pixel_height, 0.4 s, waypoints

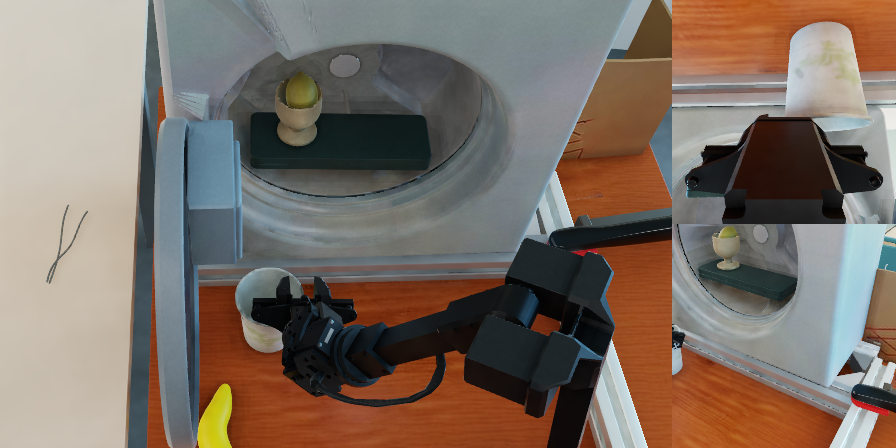R 30 760 460, -3 56 83, -100 0 -4, 26. Camera 842, 7 81 58, 100 -9 0

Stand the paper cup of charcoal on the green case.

R302292078500500499497
